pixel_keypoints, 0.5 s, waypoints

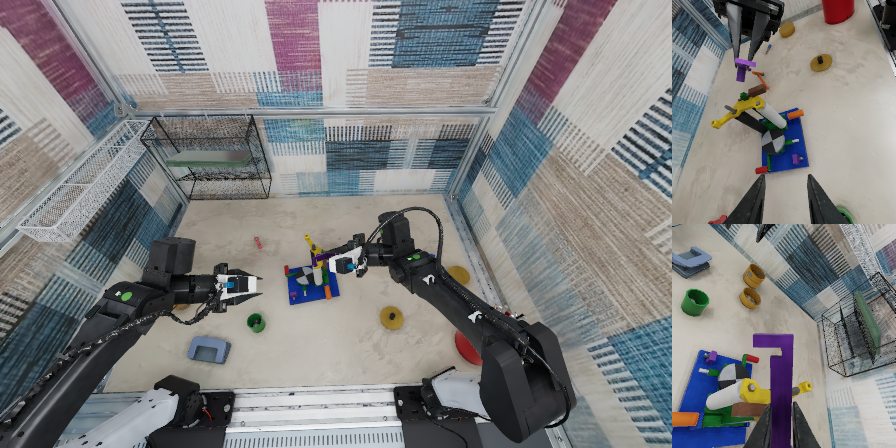R -15 81 658, -93 6 37, -10 -99 -8, 13. L -184 146 591, 78 11 61, 7 96 -26, 30. Camera 794, -1 -62 -78

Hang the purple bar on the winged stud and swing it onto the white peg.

R521553480475567458473556452 L365597500421608502422580499
